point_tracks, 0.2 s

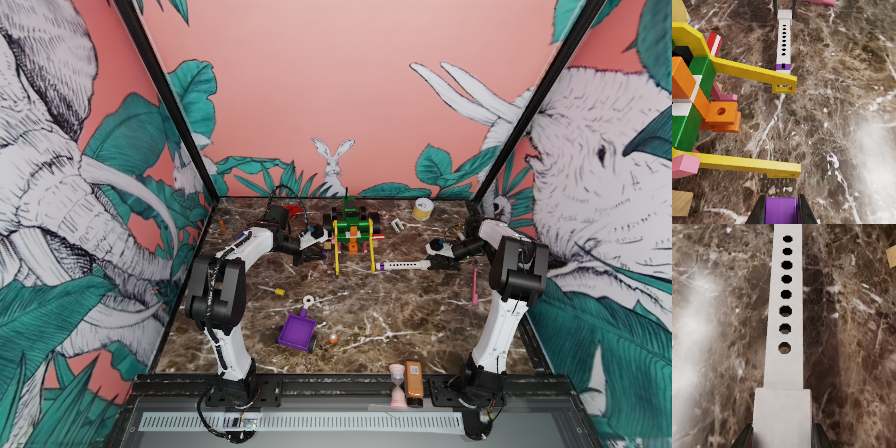R 331 141 961, -73 45 52, -5 -79 62, 30. L -43 99 878, 84 30 45, 6 77 -63, 15. Camera 880, 2 -63 -77
0: (462.6, 250.4, 0.899)
1: (431.5, 270.3, 0.945)
2: (427.8, 257.9, 0.976)
10: (288.5, 244.8, 0.825)
11: (322.9, 259.4, 0.867)
12: (322.6, 250.2, 0.889)

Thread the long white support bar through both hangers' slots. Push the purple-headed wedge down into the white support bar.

0: (462.6, 250.4, 0.898)
1: (430.4, 266.4, 0.954)
2: (428.9, 261.5, 0.967)
10: (288.6, 244.1, 0.818)
11: (323.6, 256.3, 0.863)
12: (323.5, 251.0, 0.876)
